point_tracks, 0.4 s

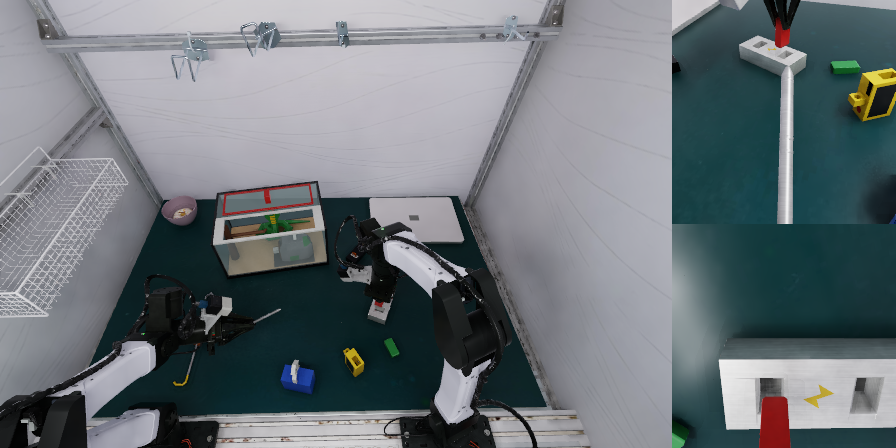R 116 195 860, 3 67 74, 38 -69 61, 12. L -211 241 773, 94 -2 35, 26 71 -65, 16. Camera 856, -2 -67 -74
0: (383.5, 272.0, 0.771)
1: (378.0, 302.1, 0.850)
2: (381.5, 292.2, 0.870)
10: (192.9, 331.5, 0.731)
11: (248.3, 331.5, 0.761)
12: (247.0, 317.8, 0.785)

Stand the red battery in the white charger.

0: (384.6, 272.2, 0.765)
1: (379.8, 300.8, 0.847)
2: (382.0, 294.5, 0.860)
10: (192.8, 331.4, 0.731)
11: (248.0, 328.2, 0.767)
12: (247.2, 320.6, 0.780)
